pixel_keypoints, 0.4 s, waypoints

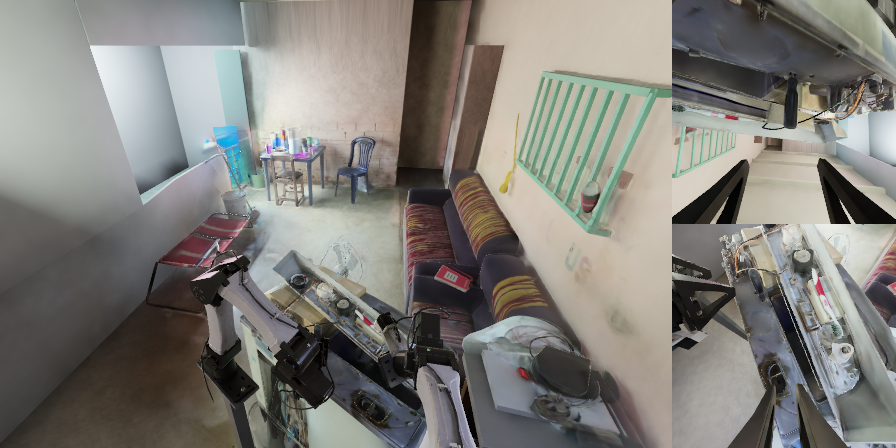R 123 341 774, -33 35 88, 89 -21 41, 22. L -66 326 871, 22 4 98, -97 -7 22, 73. Camera 855, 0 -87 -49

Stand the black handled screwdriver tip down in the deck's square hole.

R575709500541712498557700502 L460697495456670496491679498
